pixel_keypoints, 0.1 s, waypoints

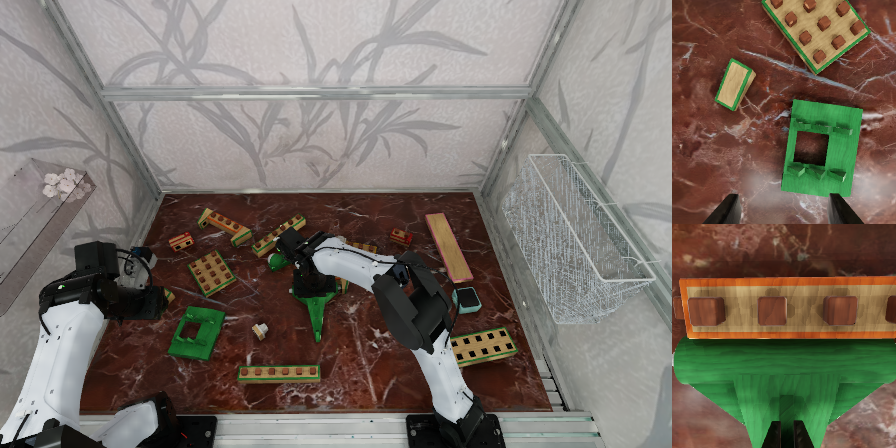R -55 180 918, -3 50 87, 100 -6 7, 8. L -409 179 773, 1 27 96, 100 -1 0, 50. Camera 876, -1 -64 -77

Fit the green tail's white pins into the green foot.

R482576502479601502487600502 L286615499332619499304619499
